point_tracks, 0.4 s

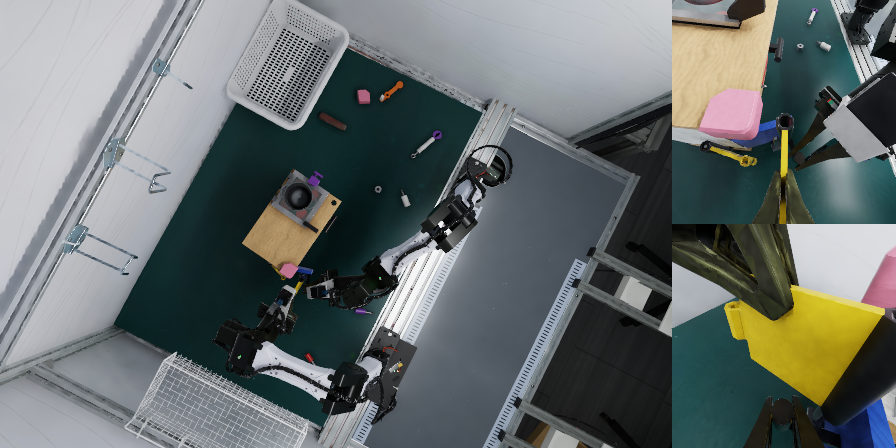R -86 189 1252, -94 11 33, -10 -99 5, 15. L -121 196 1175, 41 -62 67, 86 50 -6, 5. Camera 1378, 0 -4 -100
0: (345.4, 286.4, 1.212)
1: (307.1, 295.0, 1.251)
2: (305.9, 282.9, 1.253)
10: (269.3, 330.2, 1.094)
11: (295.7, 298.2, 1.174)
12: (287.7, 293.5, 1.176)

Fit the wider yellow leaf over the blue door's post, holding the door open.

0: (345.4, 286.4, 1.212)
1: (306.8, 292.4, 1.251)
2: (306.2, 285.5, 1.252)
10: (269.5, 330.2, 1.090)
11: (294.2, 297.0, 1.170)
12: (287.9, 293.3, 1.171)
